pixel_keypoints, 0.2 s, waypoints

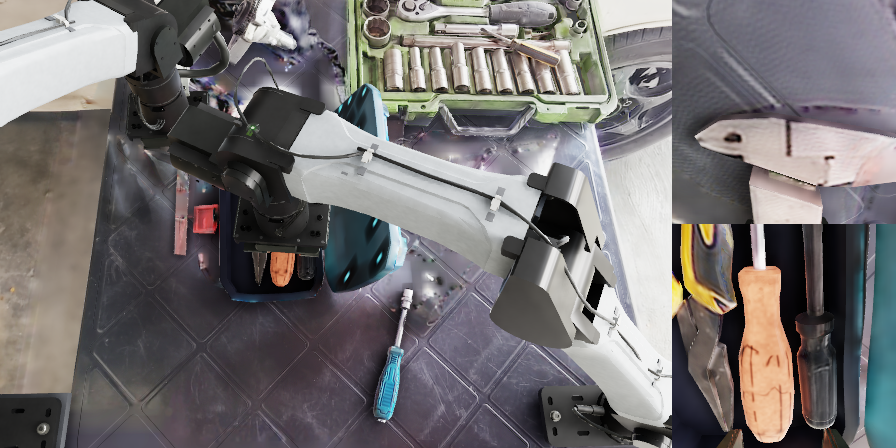R -59 25 665, -1 39 92, 100 7 -2, 38. L -220 -109 767, -6 37 93, 100 -5 9, 24. Camera 704, 5 -35 -94

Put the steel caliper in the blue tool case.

R478517364452558393499568396 L319288435349367444334368446
